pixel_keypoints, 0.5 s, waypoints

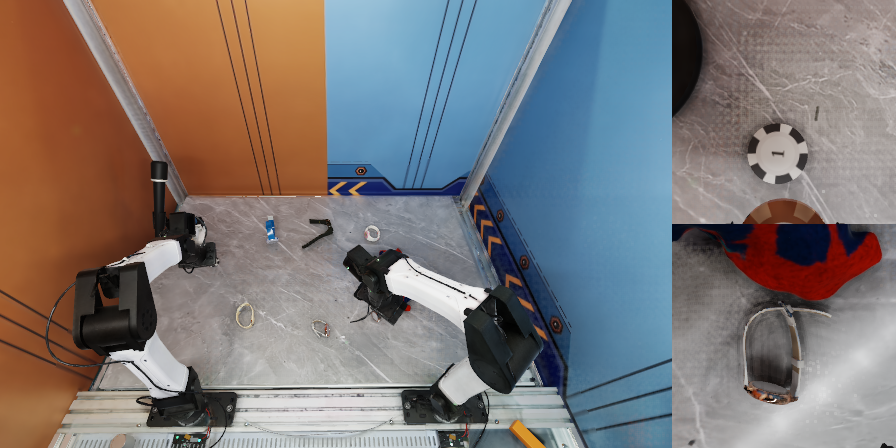R 122 228 816, 13 53 84, 77 48 -42, 86. L -410 109 938, -8 22 97, 99 -12 11, 38. Camera 855, 1 -66 -75

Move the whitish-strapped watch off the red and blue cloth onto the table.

R543611575526613566559647567 L362544562383549553369552555
